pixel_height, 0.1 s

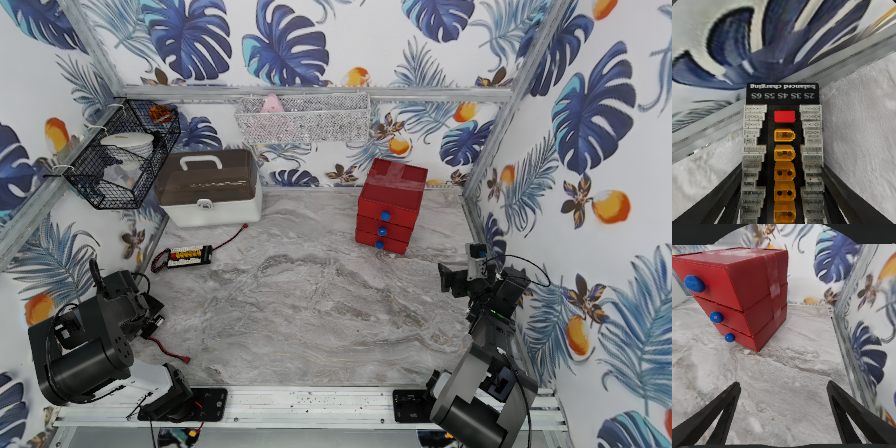R 334 721 437, -15 38 91, 99 0 17, 92. L -567 858 339, -45 86 23, 46 0 89, 70. Camera 872, 0 78 63, 100 0 0

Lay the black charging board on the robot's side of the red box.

R457265151500500500501 L140313026501499499459
